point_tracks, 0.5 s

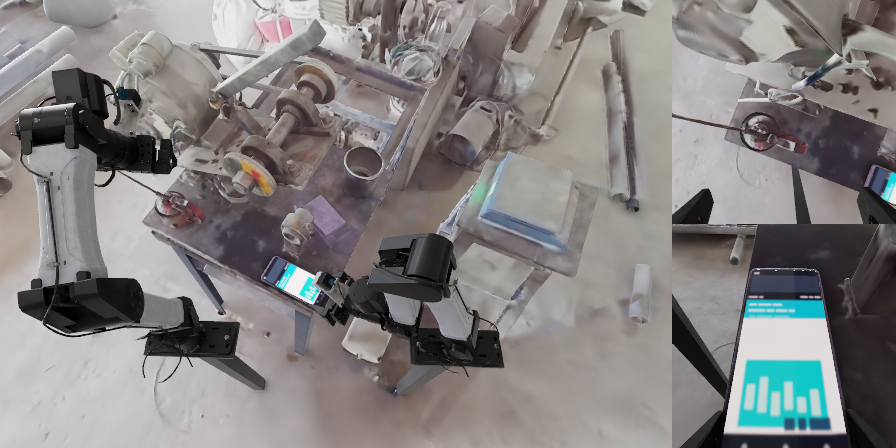R -41 176 928, -80 -12 59, 43 -79 43, 76. L -378 -128 738, 2 1 100, 100 5 -2, 95. Camera 892, -1 -51 -86
0: (359.1, 304.7, 0.857)
1: (311.0, 309.9, 0.907)
2: (328.1, 277.0, 0.949)
10: (112.3, 148.2, 0.618)
11: (177.7, 162.2, 0.737)
12: (121.7, 159.7, 0.739)

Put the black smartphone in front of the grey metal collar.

0: (359.8, 305.7, 0.859)
1: (310.5, 314.5, 0.907)
2: (330.7, 275.1, 0.956)
